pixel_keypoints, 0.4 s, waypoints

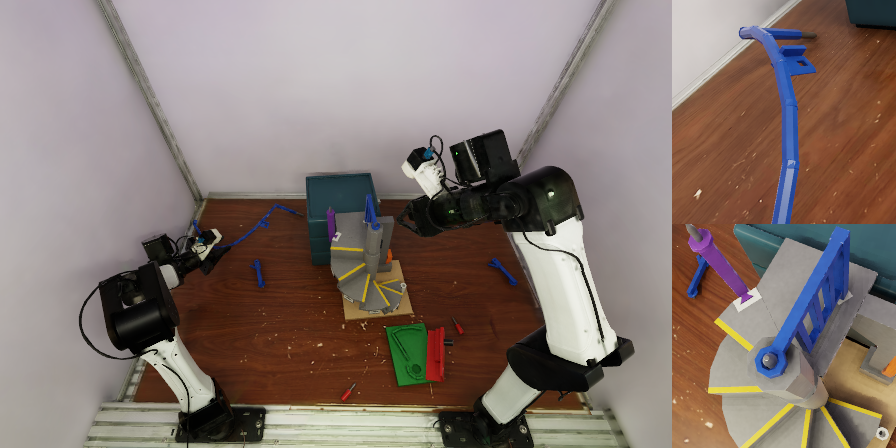R 143 -14 619, -50 11 86, 81 -30 50, 27. L -342 61 957, 61 -38 70, 66 74 -17, 34. Camera 874, 0 -64 -77

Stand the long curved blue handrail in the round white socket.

R622474500565494502579485497 L353560518396546512384523517
